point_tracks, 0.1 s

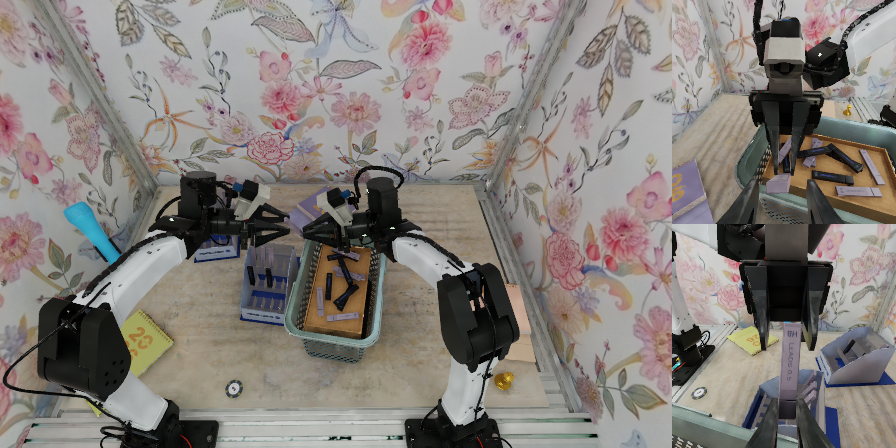R -63 18 795, -99 13 3, -8 -77 64, 13. L -112 0 767, 98 4 20, 10 76 -64, 34. Camera 884, -1 -63 -78
0: (361.2, 225.3, 0.791)
1: (308.3, 238.0, 0.785)
2: (307.8, 226.6, 0.805)
10: (226.5, 221.7, 0.743)
11: (284.3, 233.9, 0.750)
12: (284.2, 214.9, 0.784)

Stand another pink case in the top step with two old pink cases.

0: (361.2, 225.3, 0.791)
1: (308.2, 237.1, 0.786)
2: (307.9, 227.4, 0.804)
10: (226.5, 221.6, 0.743)
11: (284.3, 228.9, 0.758)
12: (284.2, 219.5, 0.776)
